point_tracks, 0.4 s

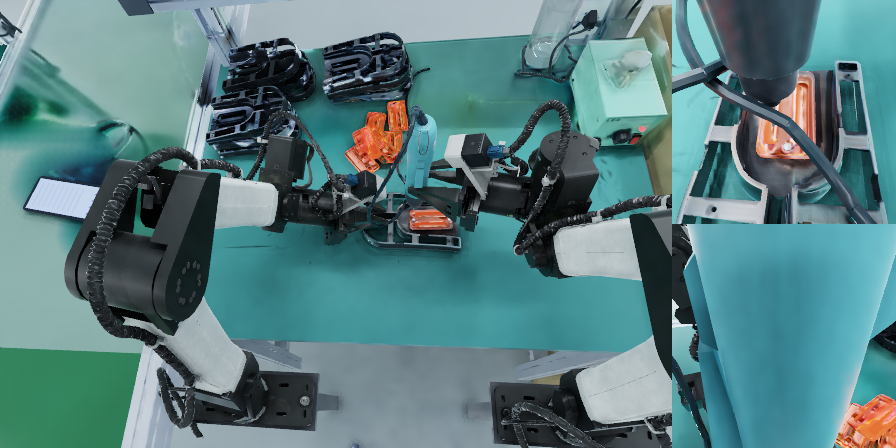R 119 -63 618, -92 -20 32, 31 -90 31, 32. L 73 -13 725, 93 11 35, 4 92 -39, 17. Camera 702, -14 -38 -91
0: (508.0, 195.3, 0.579)
1: (414.9, 196.0, 0.610)
2: (423.8, 164.6, 0.626)
10: (311.4, 207.3, 0.683)
11: (380.4, 226.6, 0.718)
12: (378.7, 206.1, 0.732)

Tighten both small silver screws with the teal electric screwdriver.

0: (508.1, 195.5, 0.579)
1: (417.7, 186.2, 0.614)
2: (421.2, 174.0, 0.620)
10: (310.9, 209.2, 0.684)
11: (379.2, 224.0, 0.723)
12: (378.2, 213.2, 0.731)
